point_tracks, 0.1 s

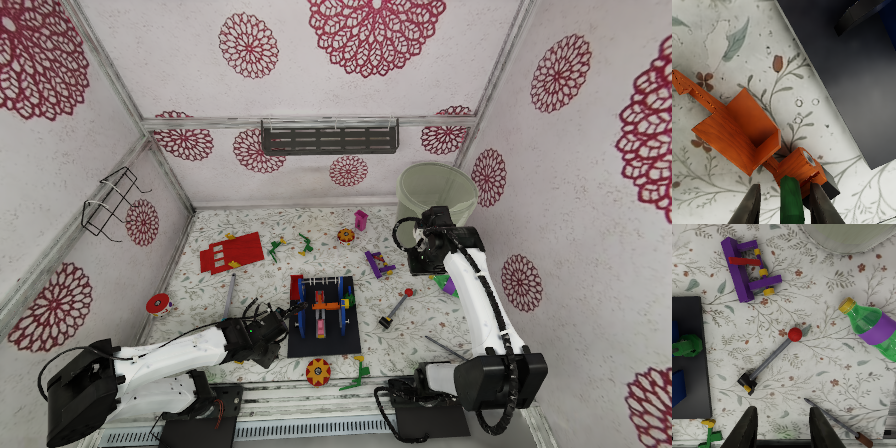R 238 126 753, -1 39 92, 100 -3 3, 35. L -206 378 794, 6 48 88, 87 40 -28, 31. Camera 884, 0 -65 -76
0: (434.2, 256.6, 0.643)
1: (409.7, 268.5, 0.752)
2: (428.9, 267.8, 0.754)
10: (254.4, 346.8, 0.689)
11: (274.5, 353.9, 0.787)
12: (261.0, 345.0, 0.801)

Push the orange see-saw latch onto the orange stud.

0: (434.2, 256.6, 0.643)
1: (409.6, 268.5, 0.752)
2: (429.1, 267.8, 0.754)
10: (254.8, 346.2, 0.690)
11: (275.7, 353.3, 0.788)
12: (262.3, 344.2, 0.803)
